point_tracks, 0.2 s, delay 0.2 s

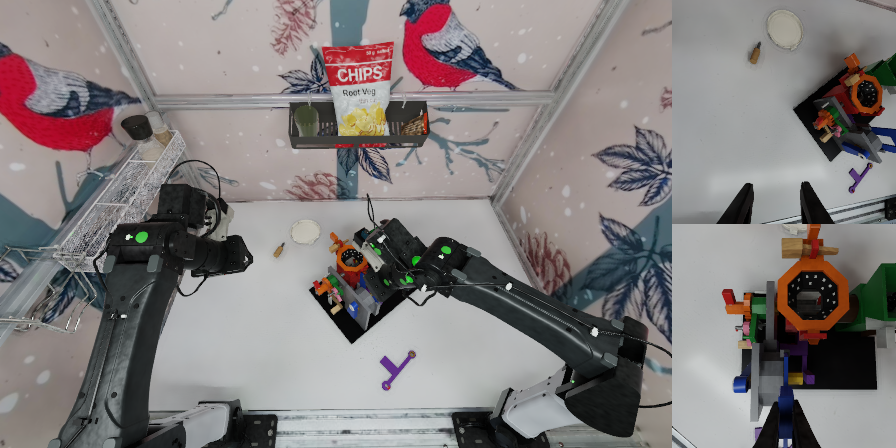R 87 129 662, -31 26 91, 79 -47 40, 10. L -205 77 599, 23 21 95, 96 -19 -20, 32. Camera 798, -1 -65 -76
0: (398.5, 273.1, 0.552)
1: (368.0, 281.8, 0.656)
2: (377.3, 274.9, 0.668)
10: (201.9, 254.1, 0.485)
11: (251.5, 258.1, 0.593)
12: (229.6, 262.0, 0.604)

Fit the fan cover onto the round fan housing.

0: (397.6, 274.0, 0.556)
1: (367.8, 282.6, 0.660)
2: (376.3, 276.3, 0.671)
10: (200.8, 251.4, 0.482)
11: (249.7, 253.9, 0.593)
12: (227.6, 257.5, 0.602)
